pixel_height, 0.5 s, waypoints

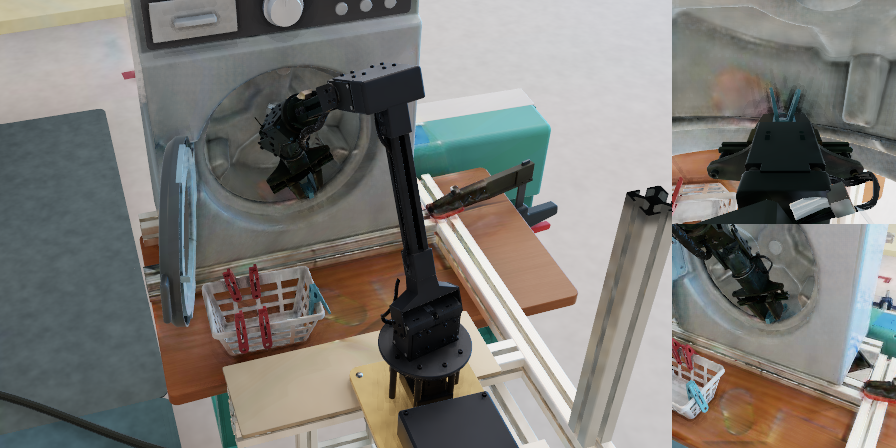R -42 791 1056, 19 91 38, 86 -34 39, 19. Camera 915, 0 63 77, 100 0 0

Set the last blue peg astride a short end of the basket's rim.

R309213133441517485493
